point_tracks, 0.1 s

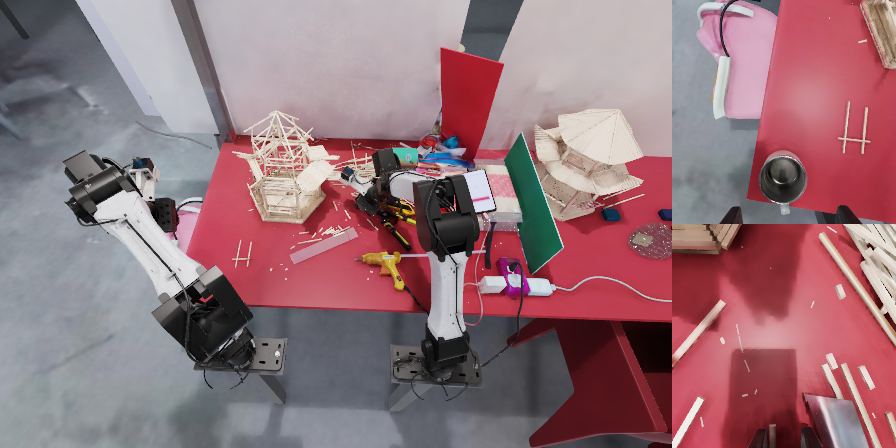R 73 -64 1057, -40 17 90, 58 -71 40, 19. L -373 -6 741, -7 11 99, 99 -9 8, 49. Camera 849, 0 -57 -82
0: (379.8, 193.5, 0.949)
1: (356.2, 207.8, 1.049)
2: (363.1, 199.0, 1.065)
10: (135.3, 213.7, 0.622)
11: (180.3, 219.7, 0.744)
12: (147.2, 222.7, 0.739)

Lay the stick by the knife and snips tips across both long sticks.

0: (378.9, 198.4, 0.953)
1: (356.6, 212.7, 1.054)
2: (362.4, 205.6, 1.067)
10: (135.3, 213.5, 0.622)
11: (180.4, 219.6, 0.744)
12: (146.9, 222.6, 0.739)
